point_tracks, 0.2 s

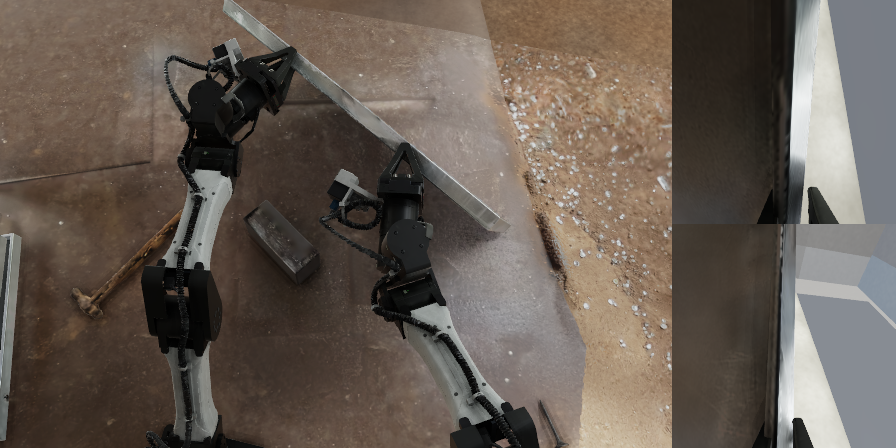R 109 -114 825, 11 -96 27, -17 -29 -94, 11. L -79 -290 901, 68 -72 16, -13 -33 -94, 16. Camera 1081, 0 -40 -91
0: (398.9, 224.5, 0.792)
1: (405.1, 156.3, 0.840)
2: (404.3, 148.1, 0.810)
10: (241.8, 104.3, 0.881)
11: (288.3, 50.3, 0.884)
12: (292.7, 63.5, 0.918)

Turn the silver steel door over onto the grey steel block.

0: (395.5, 221.4, 0.785)
1: (400.0, 151.5, 0.829)
2: (399.0, 144.2, 0.802)
10: (241.6, 101.7, 0.875)
11: (285.5, 44.8, 0.875)
12: (290.1, 56.4, 0.907)
